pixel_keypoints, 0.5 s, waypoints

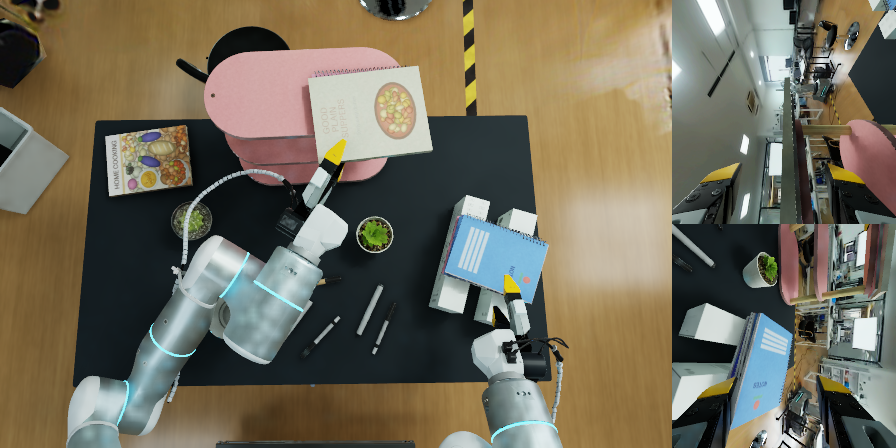R 340 145 950, -1 -67 75, -1 -75 -67, 89. L 12 -132 865, 51 -85 15, 1 18 98, 90. Camera 1207, 0 -18 -98

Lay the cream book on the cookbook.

R682680500658630502670576497 L474475504506408501507380508
